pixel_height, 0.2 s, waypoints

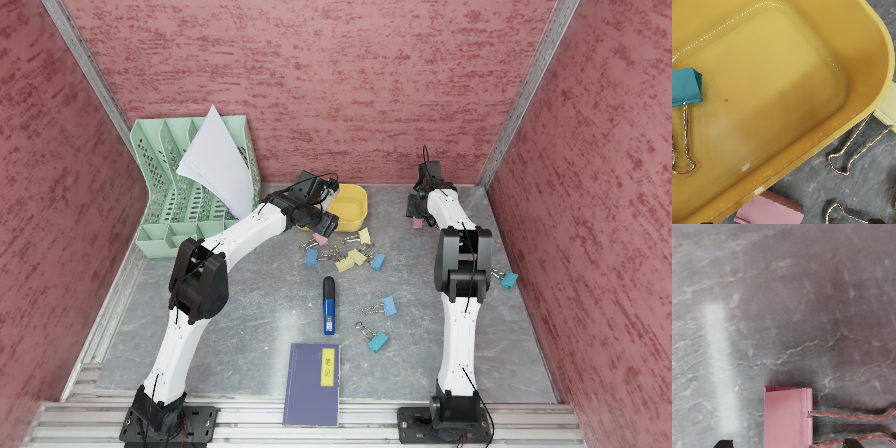R 267 831 694, 9 88 47, 99 -1 -16, 50. L -30 782 621, 36 80 48, 81 0 -59, 68. Camera 886, 0 79 61, 100 0 0

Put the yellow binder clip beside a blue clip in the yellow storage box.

R420212056500500500500 L334234106495507504501
